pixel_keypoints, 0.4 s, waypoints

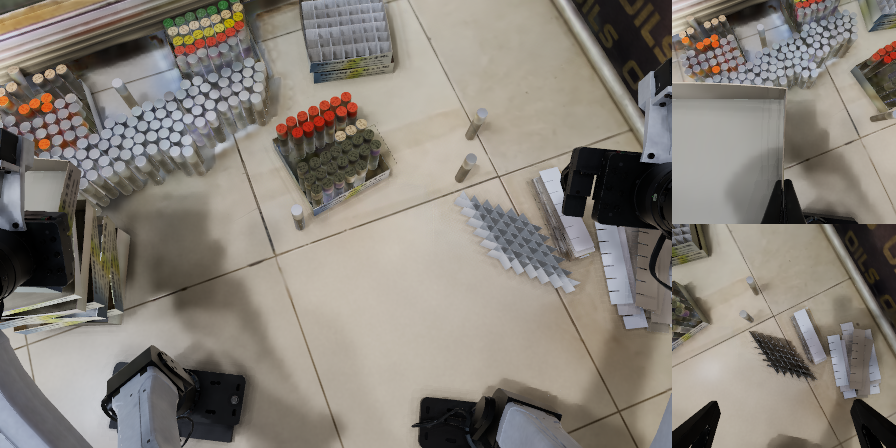R 294 -44 538, 6 -20 98, 99 11 -3, 95. L -304 1 557, 0 -31 95, 100 1 0, 3. Camera 810, 0 -30 -95

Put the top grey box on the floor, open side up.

L310599526382548516369537520
